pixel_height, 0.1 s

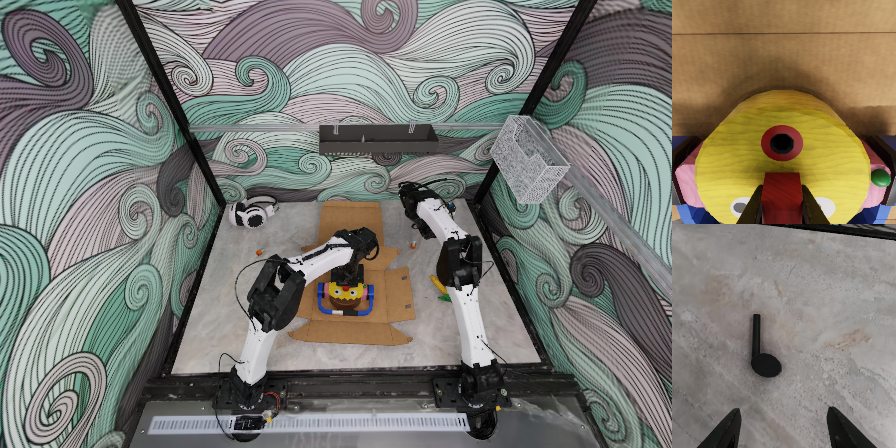R 362 810 658, 59 78 22, 25 8 -96, 56. L 26 825 434, -2 100 5, 100 3 -4, 22. Camera 890, -1 76 65, 100 1 0

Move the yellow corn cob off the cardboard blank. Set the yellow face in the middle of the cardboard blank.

R432228074503502487501 L346285061498500500478
